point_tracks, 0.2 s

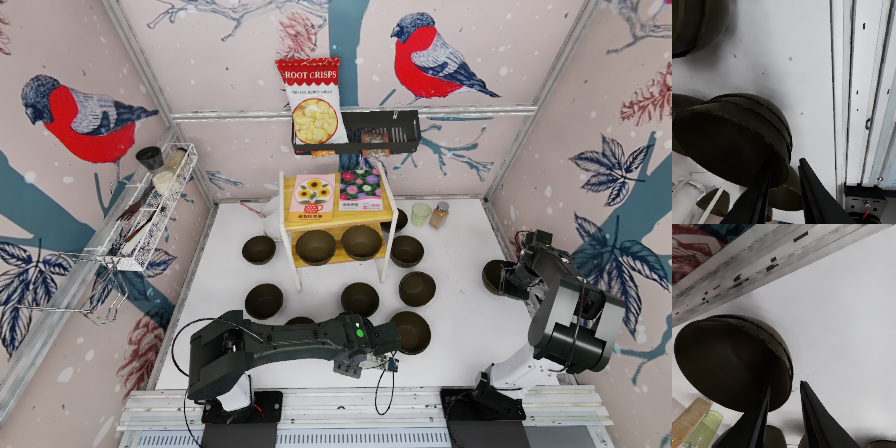R 515 199 891, 9 49 86, -36 83 -43, 29. L 37 346 768, 1 48 88, -25 85 -46, 28. Camera 897, -2 -64 -77
0: (522.7, 275.9, 0.787)
1: (505.4, 281.9, 0.901)
2: (503.7, 296.7, 0.880)
10: (351.6, 350.7, 0.663)
11: (347.7, 364.9, 0.757)
12: (351.9, 345.5, 0.780)

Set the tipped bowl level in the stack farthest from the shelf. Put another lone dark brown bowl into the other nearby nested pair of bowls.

0: (524.8, 275.1, 0.770)
1: (507.9, 284.3, 0.881)
2: (506.4, 299.2, 0.857)
10: (348.6, 350.3, 0.643)
11: (342.2, 365.9, 0.735)
12: (347.1, 345.8, 0.759)
